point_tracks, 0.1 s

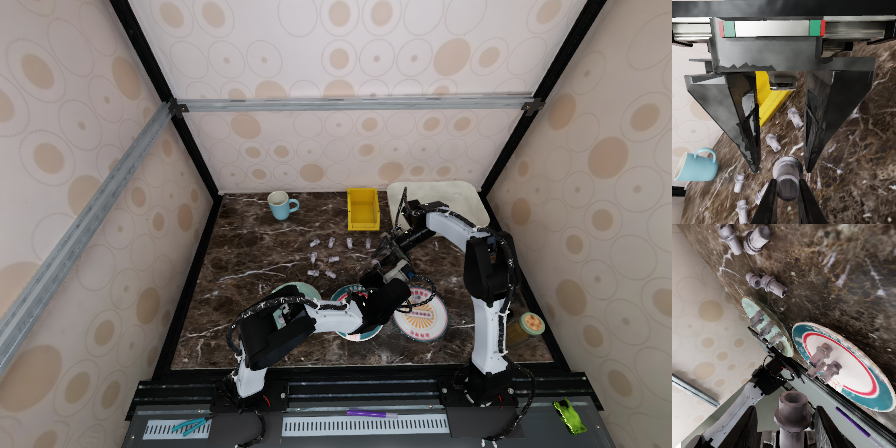R 133 114 882, -79 56 25, 61 71 35, 38. L 128 136 854, 12 -50 85, 61 72 34, 14. Camera 877, 0 -62 -78
0: (410.2, 239.2, 0.852)
1: (372.6, 253.8, 0.872)
2: (382.8, 265.9, 0.892)
10: (377.9, 296.8, 0.751)
11: (380.8, 272.0, 0.860)
12: (374.6, 264.6, 0.848)

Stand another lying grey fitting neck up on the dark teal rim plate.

0: (412.5, 236.3, 0.859)
1: (375.6, 250.5, 0.891)
2: (386.5, 262.3, 0.909)
10: (377.9, 299.4, 0.741)
11: (382.4, 273.8, 0.847)
12: (376.9, 267.5, 0.839)
